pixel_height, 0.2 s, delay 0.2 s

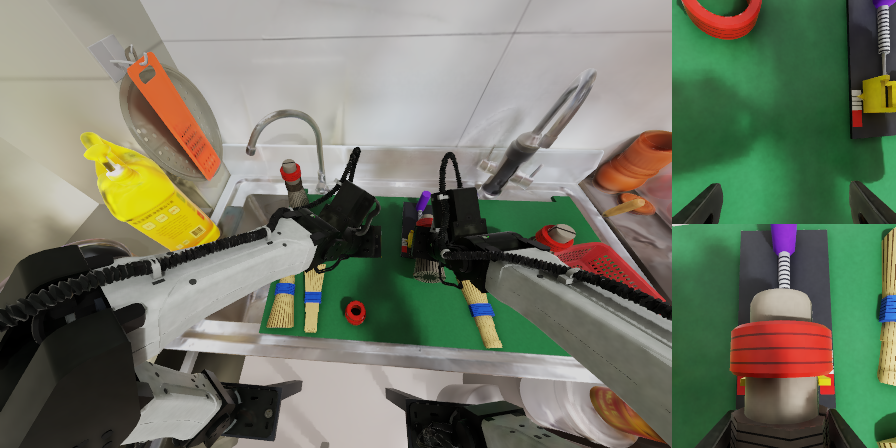R 208 470 258, 11 83 55, 98 1 -22, 53. L 48 474 261, 39 83 40, 92 -33 -20, 76. Camera 556, -3 83 56, 100 3 0

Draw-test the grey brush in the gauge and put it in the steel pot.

R426248063500500500459
